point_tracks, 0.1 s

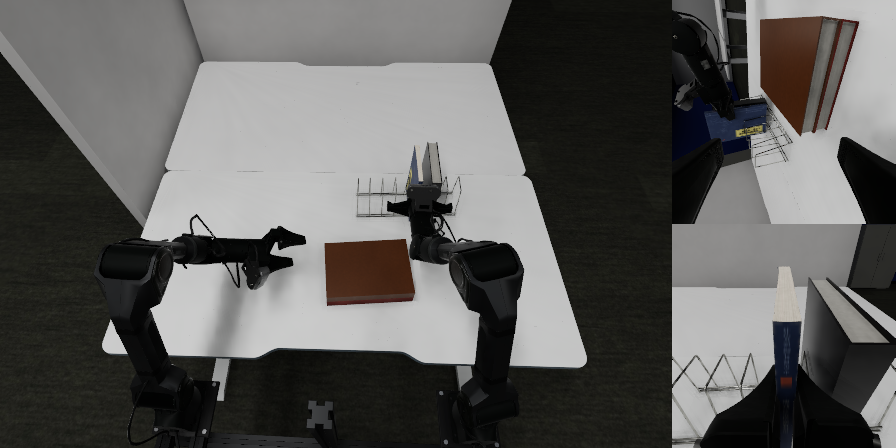R 217 -91 1036, 5 -66 75, 100 3 -4, 11. L -105 70 960, 90 4 43, -38 58 72, 98. Camera 964, -2 -55 -84
0: (421.7, 219.4, 0.946)
1: (410.7, 190.2, 1.036)
2: (422.3, 190.5, 1.035)
10: (246.3, 251.2, 0.909)
11: (287.6, 263.7, 1.003)
12: (301.6, 238.9, 0.918)

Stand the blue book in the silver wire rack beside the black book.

0: (422.1, 219.9, 0.956)
1: (413.1, 190.6, 1.045)
2: (420.5, 190.8, 1.045)
10: (246.4, 251.3, 0.908)
11: (287.6, 263.8, 1.003)
12: (301.7, 239.0, 0.918)
